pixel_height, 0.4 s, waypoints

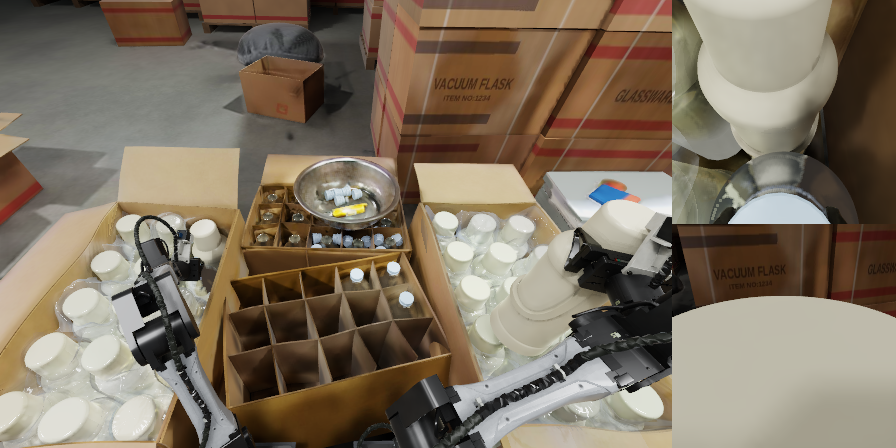R 460 364 327, 28 1 96, 96 2 -28, 87. L -428 777 573, 2 68 74, 100 -1 -2, 40. Camera 1142, 2 71 70, 100 -2 0

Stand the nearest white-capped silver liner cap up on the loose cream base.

R609241778500500500460 L196268355495499499460
